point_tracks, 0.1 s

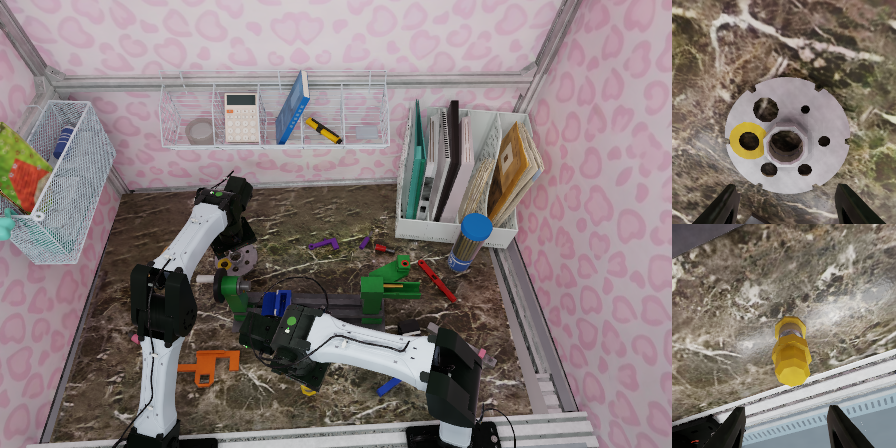R -68 309 819, -2 57 82, 92 32 -20, 56. L -275 65 1061, -15 44 89, 83 -43 35, 63. Camera 979, 0 -57 -82
0: (300.3, 355.5, 0.721)
1: (287.1, 365.6, 0.827)
2: (320.1, 380.1, 0.811)
10: (230.0, 229.3, 0.955)
11: (247.9, 241.4, 1.076)
12: (219.6, 255.1, 1.047)

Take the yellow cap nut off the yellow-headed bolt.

0: (301.2, 355.5, 0.720)
1: (288.9, 365.7, 0.827)
2: (321.8, 379.9, 0.810)
10: (226.2, 227.8, 0.935)
11: (246.4, 239.7, 1.056)
12: (218.1, 255.1, 1.029)
